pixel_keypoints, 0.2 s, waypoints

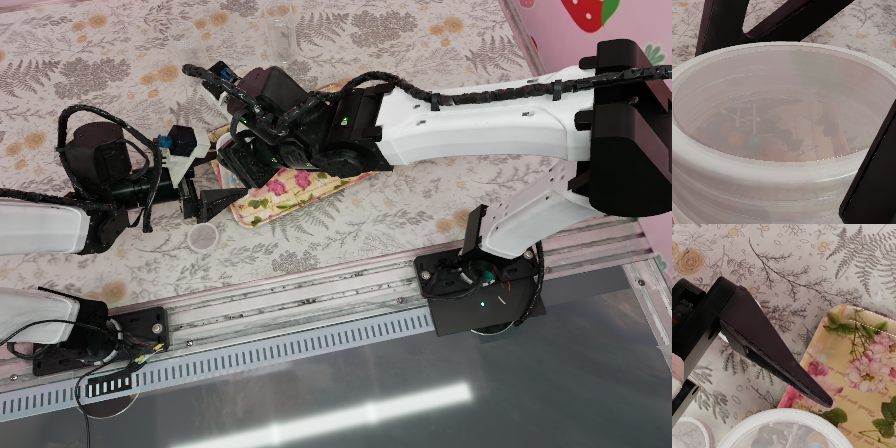R -144 -111 626, -67 -11 74, 58 -70 42, 56. L -165 -83 683, 89 -23 39, 37 87 -34, 79. Camera 710, 1 -36 -93

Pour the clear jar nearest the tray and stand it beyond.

R450383500388406505416368495 L320441503408457504391383501
